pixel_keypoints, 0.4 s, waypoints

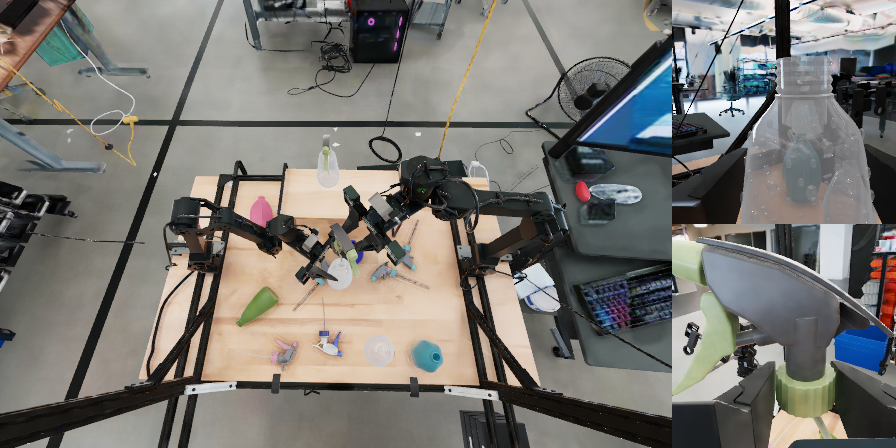R 10 40 517, -84 52 -14, -53 -75 39, 27. L 14 122 715, 80 46 -39, -59 73 -34, 55. Camera 928, 0 -42 -91

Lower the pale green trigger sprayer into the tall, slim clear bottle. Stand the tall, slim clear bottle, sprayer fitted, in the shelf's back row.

R552488537507540545502529523 L472534500501575508509560489
